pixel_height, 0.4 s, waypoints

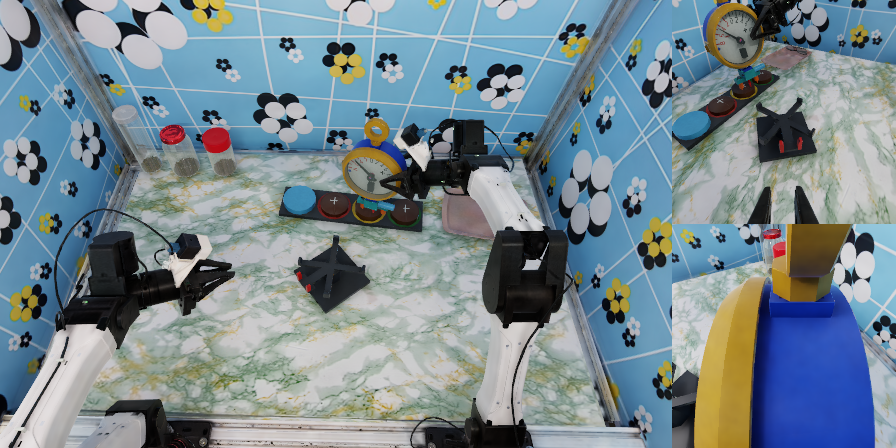R 126 698 610, -85 42 32, 39 8 92, 57. L -195 670 350, 85 33 42, 44 0 -90, 15. Camera 884, 1 83 56, 100 -1 0

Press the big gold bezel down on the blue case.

R390164211512497502460 L226272215500500500501
